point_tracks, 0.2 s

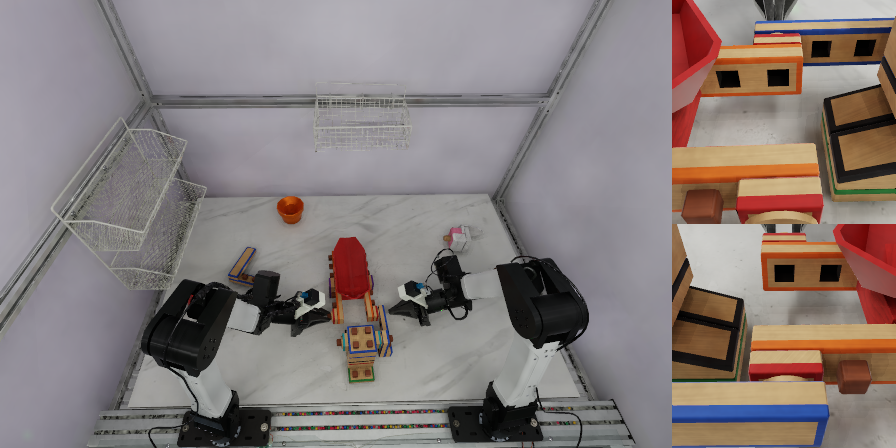R 155 239 887, -93 29 23, -8 -76 64, 0. L -28 248 871, 92 19 34, 8 77 -63, 12. Camera 878, 0 -65 -76
0: (436.7, 300.8, 0.859)
1: (393.5, 314.8, 0.881)
2: (392.1, 307.9, 0.894)
10: (282.0, 312.4, 0.830)
11: (326.1, 322.3, 0.861)
12: (325.3, 310.9, 0.882)

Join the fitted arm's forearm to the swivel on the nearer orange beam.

0: (436.8, 300.7, 0.859)
1: (393.6, 314.7, 0.881)
2: (392.2, 307.9, 0.894)
10: (282.0, 312.5, 0.830)
11: (325.9, 320.2, 0.865)
12: (325.4, 313.2, 0.878)
